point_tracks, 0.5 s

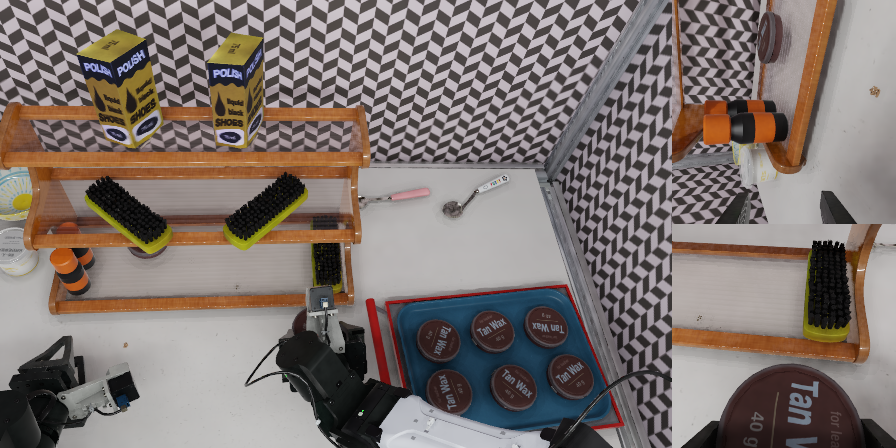R -29 162 847, -18 -34 92, 98 -11 16, 72. L -381 186 820, -4 -58 82, 10 81 58, 40. Camera 895, 9 -55 -83
0: (330.8, 381.3, 0.736)
1: (285.9, 337.5, 0.840)
2: (346.8, 328.9, 0.854)
10: (38.7, 426.4, 0.722)
11: (78.3, 367.8, 0.837)
12: (62.8, 339.5, 0.803)

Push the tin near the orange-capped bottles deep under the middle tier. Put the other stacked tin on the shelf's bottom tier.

0: (274.0, 364.5, 0.755)
1: (231.7, 321.8, 0.851)
2: (288.5, 309.5, 0.869)
10: (38.7, 426.3, 0.722)
11: (78.4, 367.9, 0.837)
12: (62.8, 339.4, 0.803)
